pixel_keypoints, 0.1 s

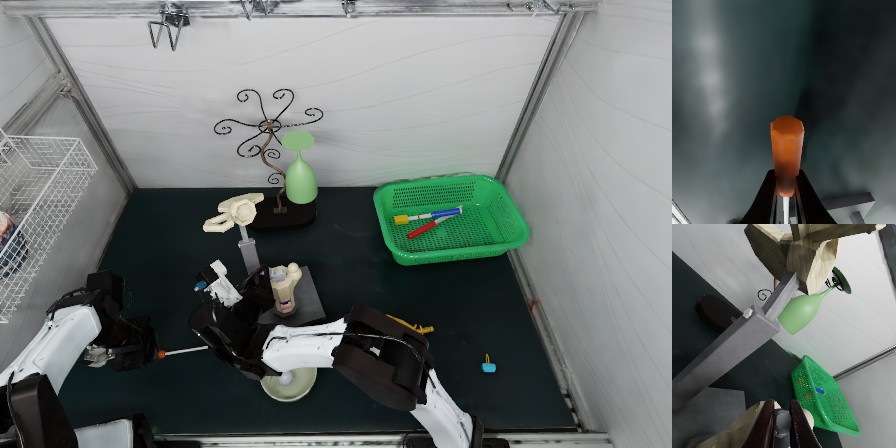R -158 102 822, 17 -70 69, 63 -46 -62, 13. L -395 282 839, 15 56 82, -19 -80 58, 16. Camera 878, 0 -65 -76

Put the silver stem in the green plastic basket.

R402623425420547424426542433 L286667500320687495318701505
